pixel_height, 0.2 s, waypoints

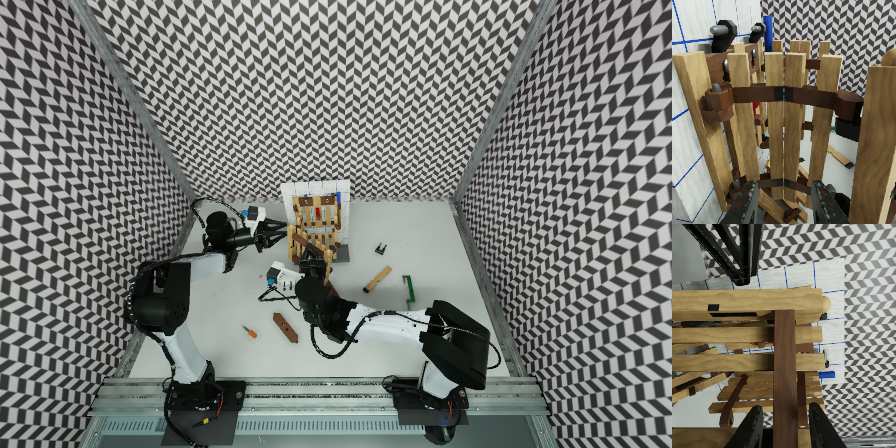R -79 628 420, -14 6 99, 11 -99 8, 27. L -170 666 527, 97 0 24, 24 0 -97, 31. Camera 887, -1 77 63, 100 1 0

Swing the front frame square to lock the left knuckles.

R310248259500500500501 L284229221500500500499
